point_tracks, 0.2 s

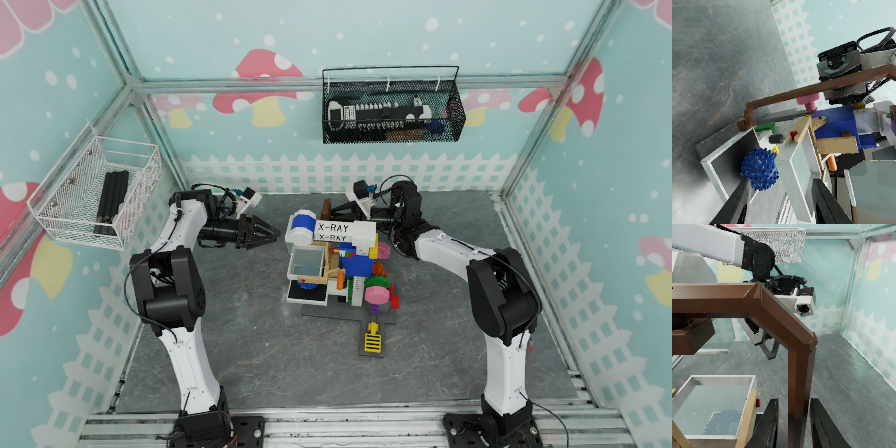R -10 -17 846, -99 -4 12, 11 -76 64, 25. L -158 30 859, 94 13 31, 34 -28 -90, 47. Camera 892, 0 -63 -77
0: (380.7, 219.0, 0.832)
1: (331.0, 223.9, 0.831)
2: (333.1, 210.4, 0.860)
10: (224.0, 229.8, 0.821)
11: (275.9, 232.5, 0.828)
12: (271.4, 239.1, 0.889)

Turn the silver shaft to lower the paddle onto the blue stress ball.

0: (380.9, 218.2, 0.829)
1: (331.1, 222.7, 0.829)
2: (333.2, 209.4, 0.857)
10: (224.0, 229.8, 0.821)
11: (275.9, 232.4, 0.828)
12: (271.4, 239.1, 0.889)
